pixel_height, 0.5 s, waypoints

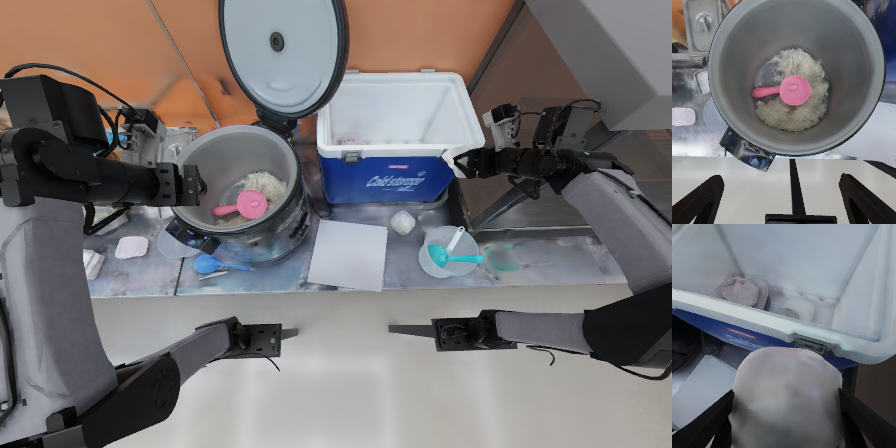R 348 483 399, -32 68 66, 93 11 35, 75. L -298 388 240, -3 88 47, 100 1 4, 92. Camera 882, 1 92 40, 100 -1 0

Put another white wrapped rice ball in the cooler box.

R461124415498515495498 L177188494
